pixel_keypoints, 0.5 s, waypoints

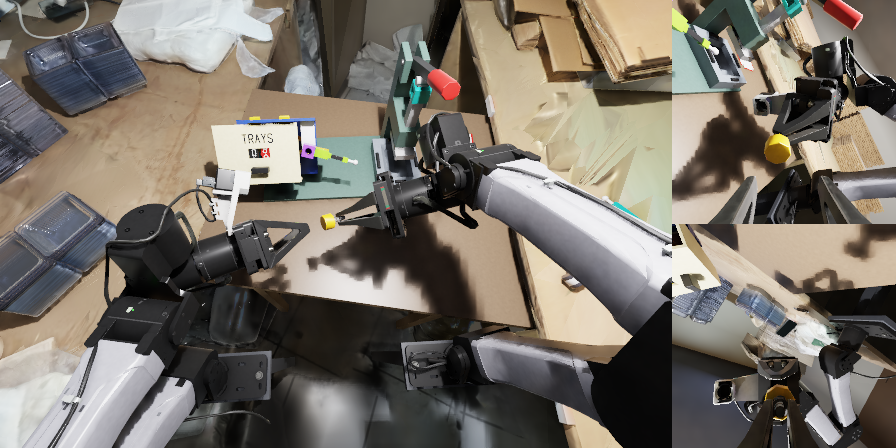R 15 -11 471, -93 25 28, 28 95 9, 11. L -61 8 438, 89 -31 34, 36 1 -93, 45. Camera 599, 1 -41 -91

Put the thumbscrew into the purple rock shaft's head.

R582460497508481498511498496 L413533557493496559481498544
